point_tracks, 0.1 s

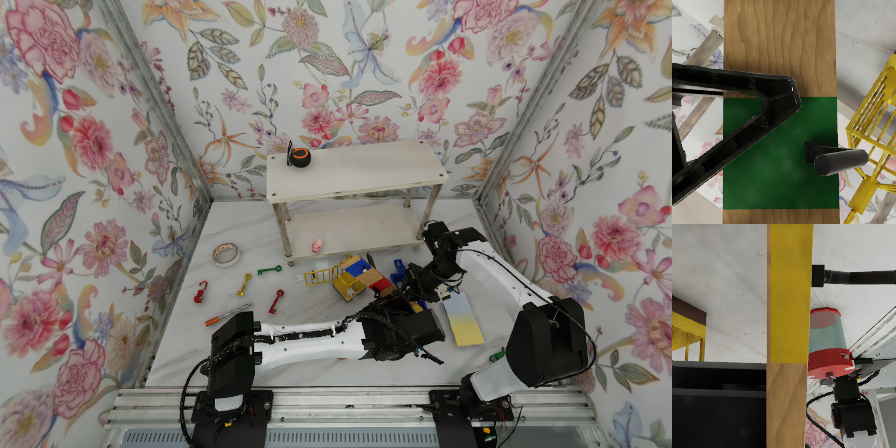R 175 202 769, -60 65 47, 15 67 -73, 10. L 135 178 725, 15 -30 94, -79 54 30, 46. Camera 878, -1 -64 -77
0: (435.4, 273.9, 0.713)
1: (399.6, 294.4, 0.780)
2: (403.2, 304.2, 0.758)
10: (391.0, 324.6, 0.612)
11: (378.6, 300.5, 0.735)
12: (400.7, 288.2, 0.715)

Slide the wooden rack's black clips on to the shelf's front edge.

0: (435.4, 273.9, 0.713)
1: (400.2, 296.1, 0.777)
2: (402.6, 302.5, 0.762)
10: (391.2, 323.8, 0.610)
11: (386.7, 295.4, 0.726)
12: (393.8, 291.4, 0.719)
